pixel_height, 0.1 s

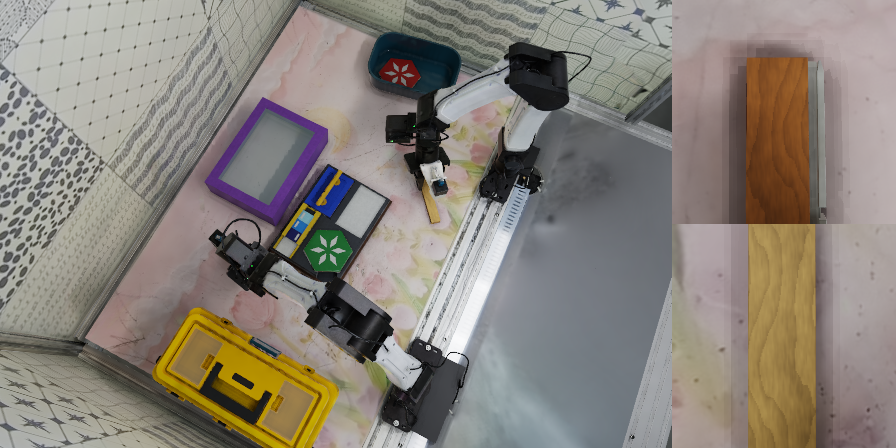R 233 1173 490, 10 91 -41, -97 0 -23, 23. L -229 1170 279, -39 87 31, 62 0 79, 30. Camera 1189, 0 95 31, 100 0 0

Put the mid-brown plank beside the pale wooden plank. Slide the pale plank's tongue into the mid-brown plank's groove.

R428181037500502500477 L244260041500502500470
